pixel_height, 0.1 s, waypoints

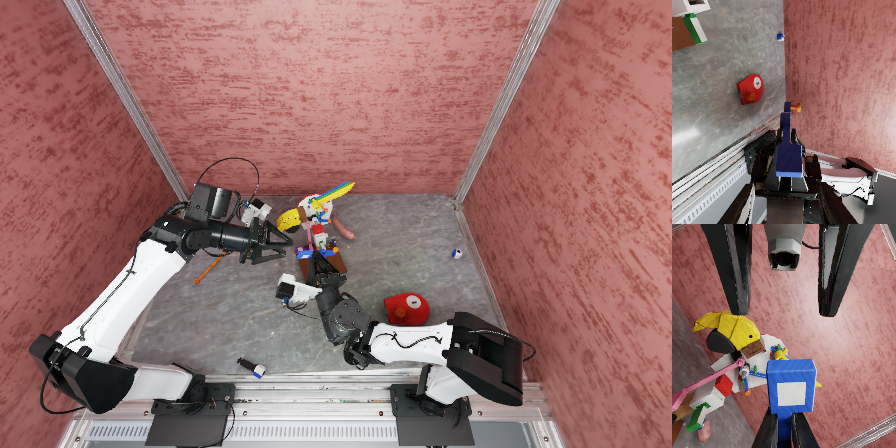R -48 589 382, -31 -18 93, 44 -90 -3, 7. L -119 551 383, 87 47 10, 48 -88 -2, 42. Camera 889, 0 77 64, 100 0 0

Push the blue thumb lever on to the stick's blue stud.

R316256306501500501493 L286247347500502496501
